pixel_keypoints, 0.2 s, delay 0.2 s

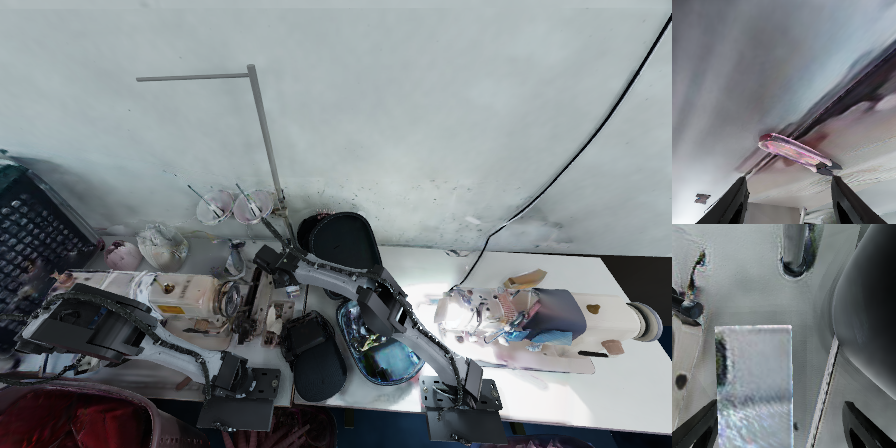R -140 173 887, -5 20 98, 98 -19 9, 82. L -561 341 752, 21 45 87, -57 -67 48, 59. Camera 830, -1 -65 -76

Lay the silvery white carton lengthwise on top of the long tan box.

R453581517439587509472577517 L274675529305666520320685540
